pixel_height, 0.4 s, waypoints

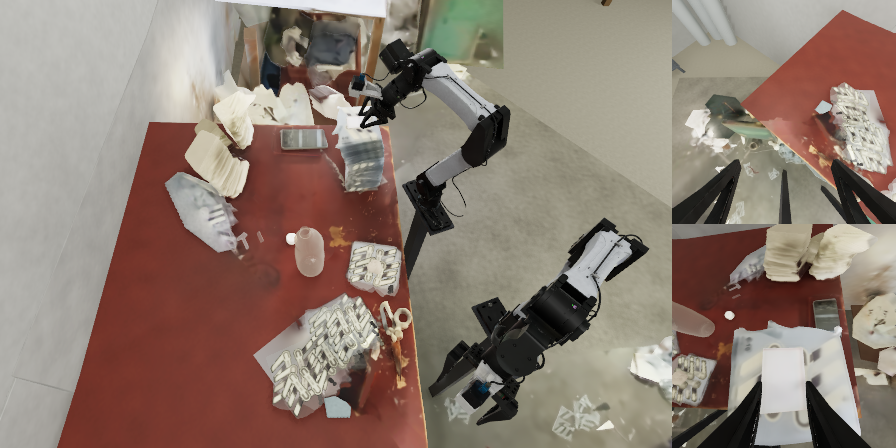R 77 818 856, -66 74 -7, -4 6 100, 46. L 234 801 108, -53 72 -45, -65 1 76, 94. Camera 1079, 0 85 52, 100 0 0

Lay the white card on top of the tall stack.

R363116267507501503498 L462398278500500500501
